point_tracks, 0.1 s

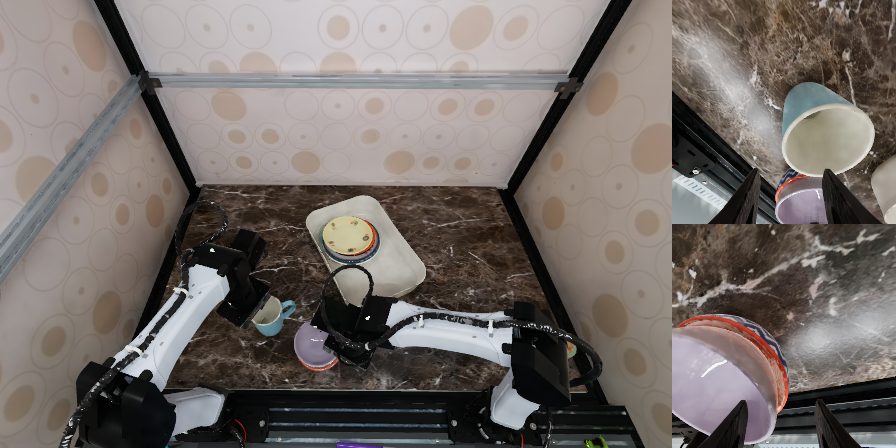R 14 298 774, -22 53 82, 87 49 -9, 50. L -194 210 772, 2 59 81, 51 -70 49, 44. Camera 874, 0 -63 -77
0: (355.7, 339.4, 0.676)
1: (329.0, 344.3, 0.777)
2: (355.0, 360.0, 0.771)
10: (239.2, 292.6, 0.675)
11: (261.1, 303.0, 0.788)
12: (243.6, 326.0, 0.756)

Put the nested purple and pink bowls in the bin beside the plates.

0: (352.2, 342.0, 0.699)
1: (326.0, 346.5, 0.800)
2: (351.5, 361.7, 0.795)
10: (239.5, 293.0, 0.676)
11: (261.0, 303.9, 0.789)
12: (243.3, 326.8, 0.756)
